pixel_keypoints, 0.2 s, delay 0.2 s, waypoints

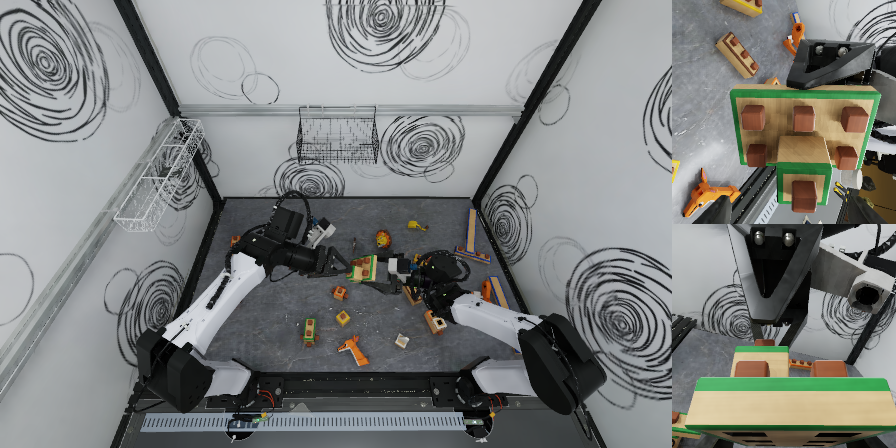R 82 121 726, -99 -12 6, 13 -93 34, 63. L 11 117 700, 85 32 42, 50 -23 -84, 64. Camera 886, 1 -64 -77

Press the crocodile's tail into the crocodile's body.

R576576501529587505532549499 L452523517502539534482545533
